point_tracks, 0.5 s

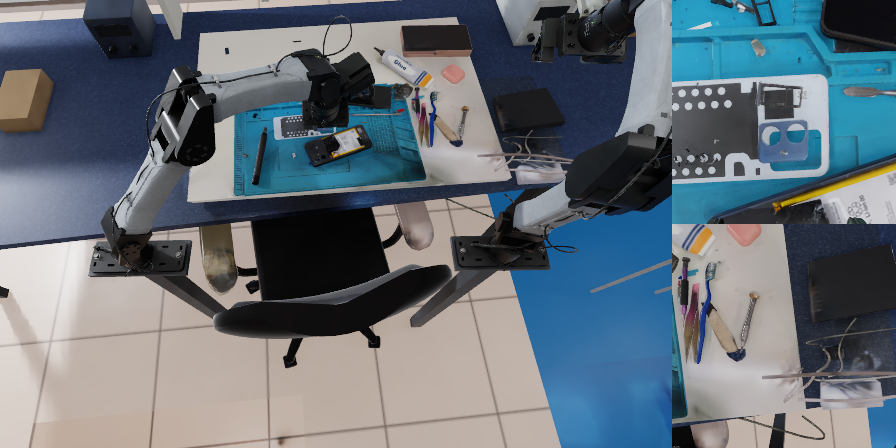R 414 -309 700, -2 -4 100, 100 1 2, 92. L -27 -253 921, -5 -3 100, 100 -5 4, 53. Camera 815, 1 -40 -91
0: (609.4, 24.7, 0.580)
1: (530.9, 55.3, 0.699)
2: (591.1, 56.8, 0.702)
10: (325.5, 105.5, 0.802)
11: (339.7, 118.7, 0.923)
12: (309.6, 120.0, 0.920)

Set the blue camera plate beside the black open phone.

10: (323.9, 104.8, 0.806)
11: (337.9, 119.1, 0.927)
12: (308.2, 120.5, 0.924)
